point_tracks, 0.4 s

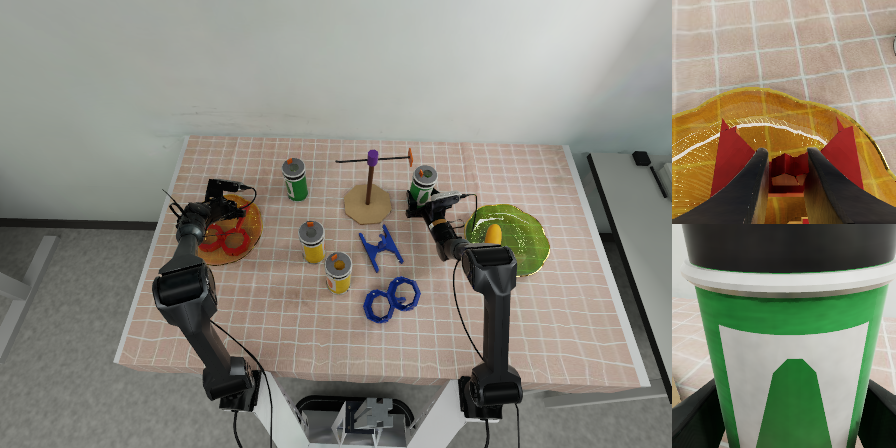R 268 -101 1181, -25 -77 59, 97 -22 11, 67. L -315 -53 1105, 13 -17 98, 98 16 -10, 18. Camera 1034, -1 -49 -87
0: (435.3, 221.0, 1.110)
1: (407.2, 195.3, 1.176)
2: (432.8, 189.4, 1.186)
10: (212.2, 211.7, 0.988)
11: (236.4, 207.2, 1.103)
12: (224.3, 205.2, 1.107)

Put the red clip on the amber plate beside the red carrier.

0: (435.1, 220.7, 1.110)
1: (413.1, 193.7, 1.179)
2: (426.6, 190.6, 1.184)
10: (214.4, 217.7, 1.012)
11: (234.9, 212.8, 1.129)
12: (228.6, 211.8, 1.131)
